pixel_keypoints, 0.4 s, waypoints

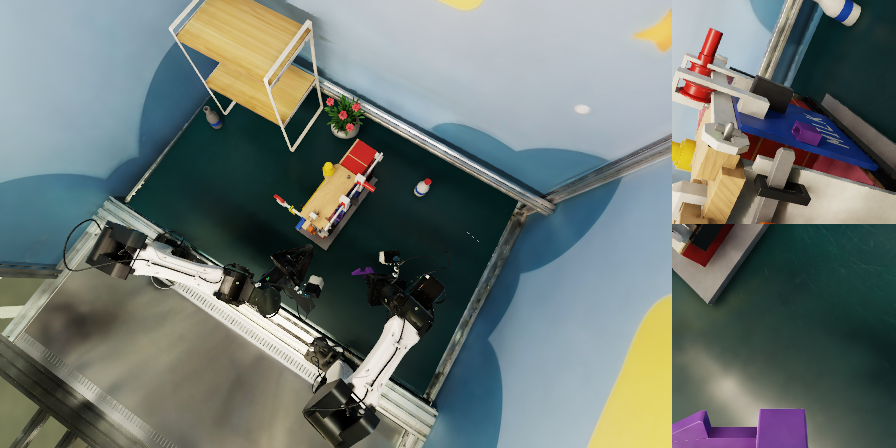R 101 152 878, -40 -32 86, 91 -1 42, 16. L -73 72 828, 70 -62 36, 18 63 75, 17. Camera 1007, 1 -21 -98

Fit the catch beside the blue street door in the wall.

R558587507527549486533546478 L439586500475545496471535503
